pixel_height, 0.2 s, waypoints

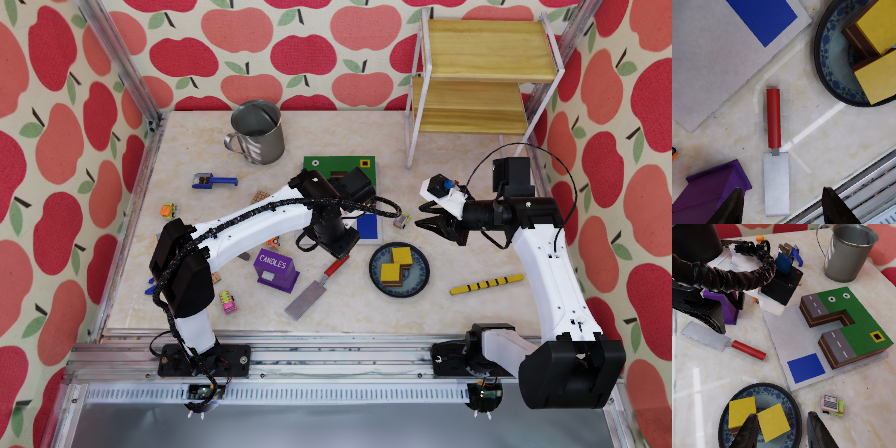R 168 725 418, -78 55 31, 33 -5 94, 32. L -10 816 397, 13 99 10, 76 -3 -65, 52. Camera 968, -1 87 48, 100 1 0

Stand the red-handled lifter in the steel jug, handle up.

R431209244503514503501 L337248116495501509499
